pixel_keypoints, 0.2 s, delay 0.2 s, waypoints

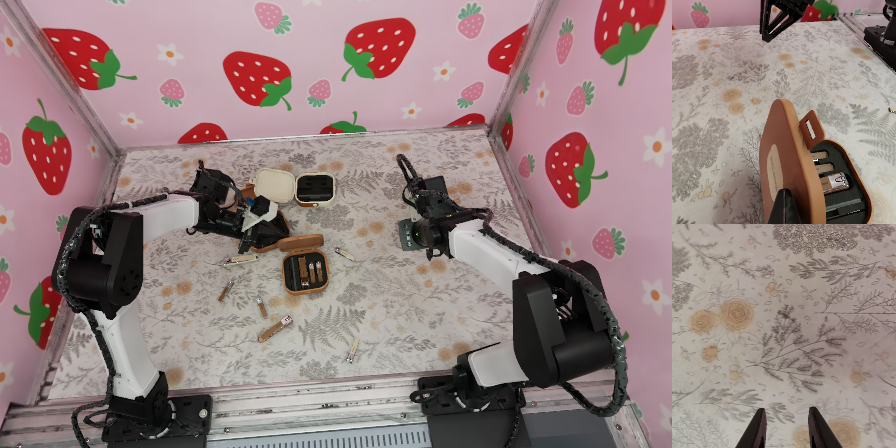R 179 21 894, -7 4 100, 99 -15 8, 29. L -120 30 877, 93 25 28, -6 84 -55, 0. Camera 849, -2 -56 -83

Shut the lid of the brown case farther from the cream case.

R594512500566516500589511500 L403545467451569508452557507
